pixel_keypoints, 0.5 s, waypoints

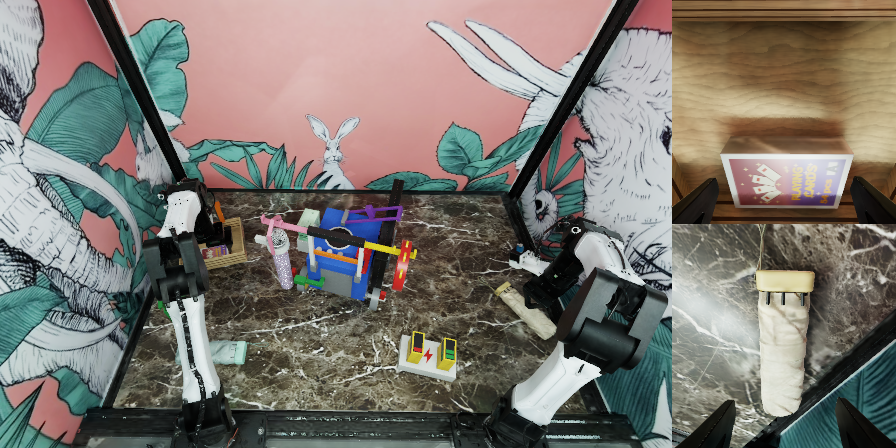R 517 186 881, 0 64 77, 82 -43 37, 71. L -369 82 1032, -1 64 77, 96 -20 18, 94. Camera 888, 1 -63 -77

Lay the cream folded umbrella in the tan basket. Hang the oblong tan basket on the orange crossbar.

R724572499689623498712594502 L357488430392516449347529446
